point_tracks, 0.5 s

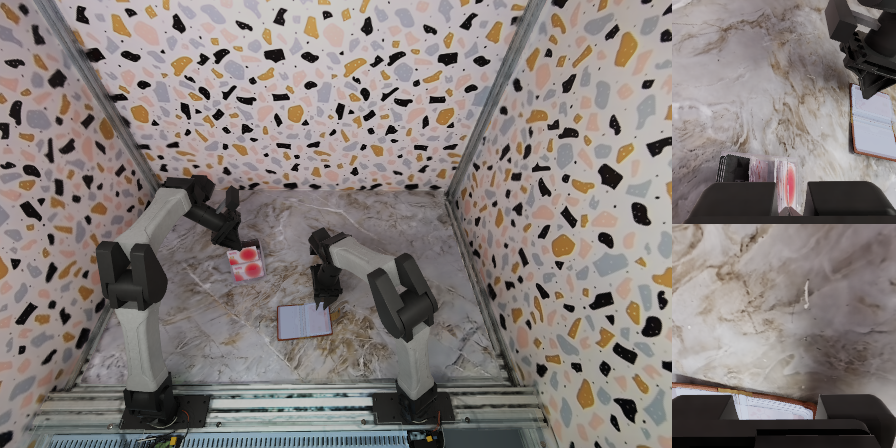R -45 246 894, -28 66 70, 95 9 30, 20. L -294 72 904, 68 48 56, 28 53 -80, 0. Camera 870, 2 -64 -77
0: (331.7, 285.8, 0.810)
1: (314.3, 306.7, 0.888)
2: (327.4, 306.8, 0.900)
10: (200.8, 229.2, 0.837)
11: (238.0, 250.0, 0.896)
12: (237.9, 246.1, 0.912)

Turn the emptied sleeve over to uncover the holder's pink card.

0: (333.0, 286.1, 0.809)
1: (314.2, 306.7, 0.886)
2: (327.7, 306.7, 0.900)
10: (200.7, 229.4, 0.837)
11: (237.6, 250.7, 0.895)
12: (237.5, 246.7, 0.911)
